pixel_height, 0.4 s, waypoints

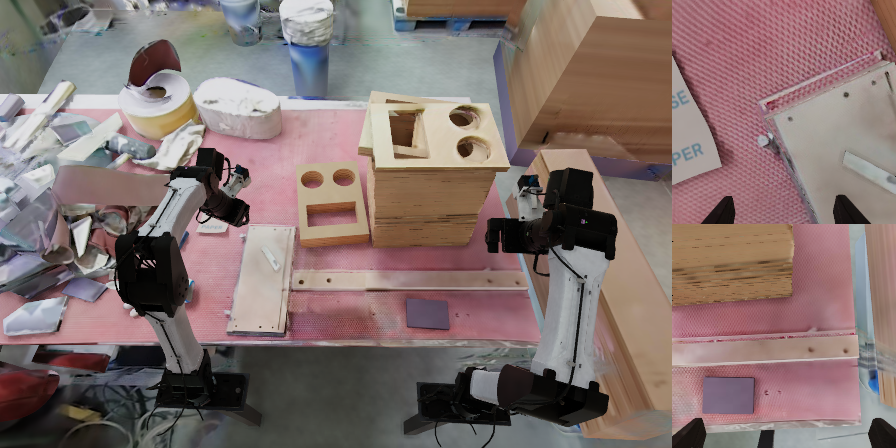R 372 669 396, 4 89 45, 100 -2 -5, 95. L -263 855 570, 18 95 24, 90 -6 -43, 57. Camera 954, 1 84 54, 100 -1 0

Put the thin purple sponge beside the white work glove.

L258222120508521496507
